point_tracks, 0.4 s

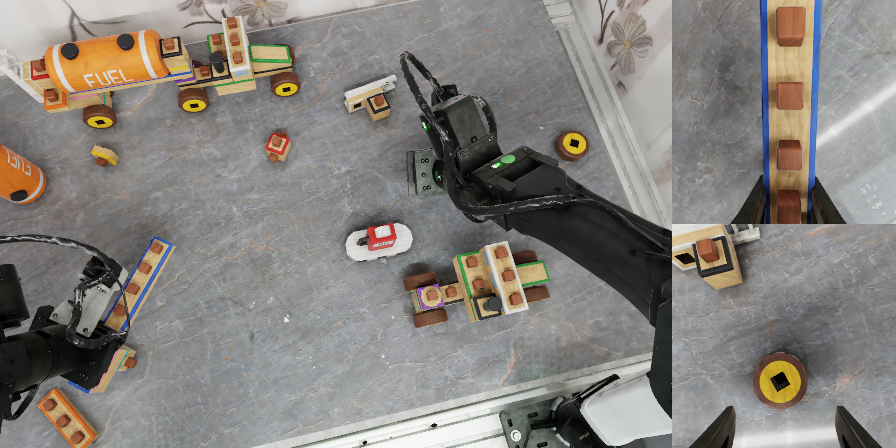R 156 -94 751, -7 -23 97, 99 -13 4, 71. L -310 150 651, 13 4 99, 91 39 -13, 31. Camera 759, 0 -27 -96
0: (459.6, 173.9, 0.634)
1: (406.6, 167.7, 0.749)
2: (463.5, 160.5, 0.752)
10: (44.4, 354.0, 0.532)
11: (124.9, 341.8, 0.648)
12: (93.1, 326.0, 0.654)

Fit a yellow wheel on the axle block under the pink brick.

0: (452.9, 173.1, 0.647)
1: (402.2, 165.9, 0.761)
2: (458.8, 159.0, 0.764)
10: (44.4, 354.0, 0.532)
11: (115.1, 337.0, 0.650)
12: (102.7, 330.9, 0.652)
